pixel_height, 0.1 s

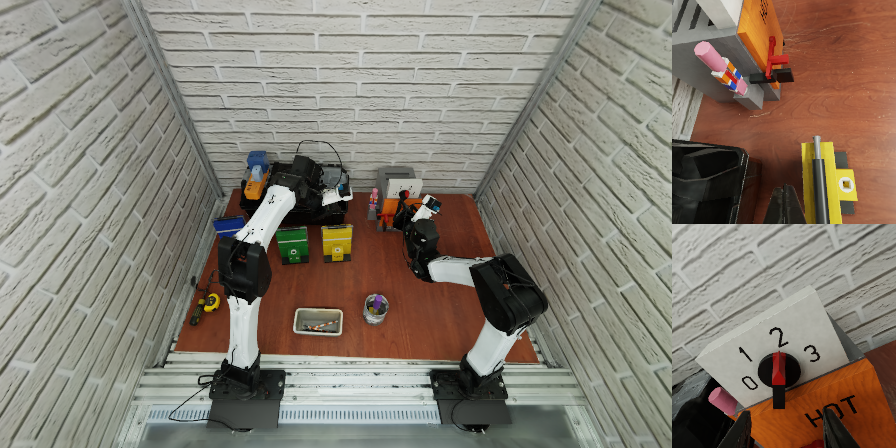R 241 672 608, -1 3 100, 87 50 -1, 44. L 8 664 584, 69 69 23, 8 25 -97, 0. Camera 885, 1 78 62, 100 -1 0

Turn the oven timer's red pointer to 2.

R408206223503500501499 L337210222
